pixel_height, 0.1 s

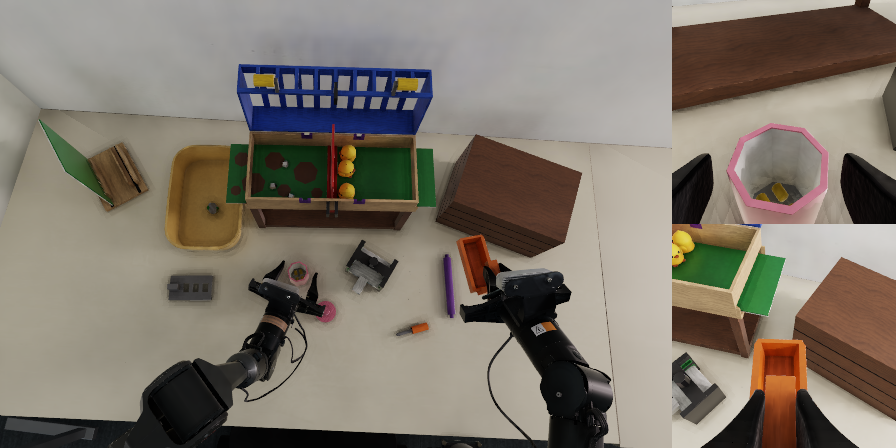R 280 705 123, -15 64 75, 98 0 19, 16. L -48 963 167, 31 45 84, 94 0 -34, 69. Camera 1002, 3 96 28, 100 -3 0

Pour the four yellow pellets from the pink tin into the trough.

R494273297500500500484 L299274034499501502501
